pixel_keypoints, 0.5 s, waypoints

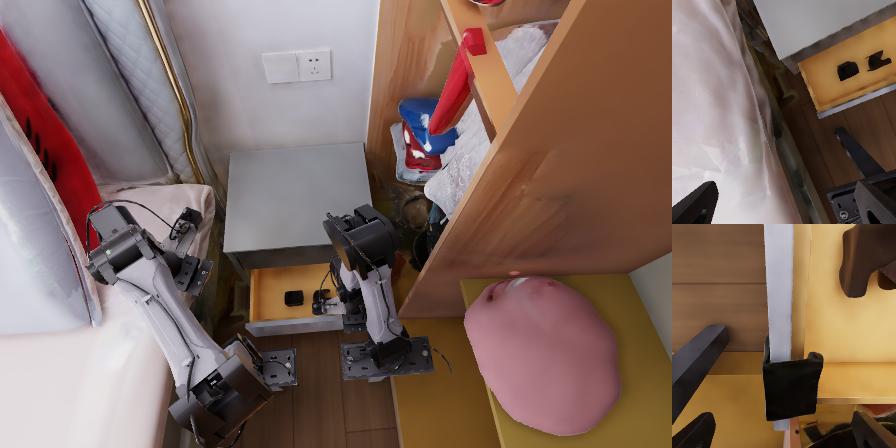R 52 258 1048, 2 47 88, -8 -88 47, 91. L -312 91 745, -2 16 99, 94 35 -4, 91. Camera 903, -2 -47 -88

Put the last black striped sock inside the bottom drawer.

R518616522521664518516604521 L323561500376580500325550500
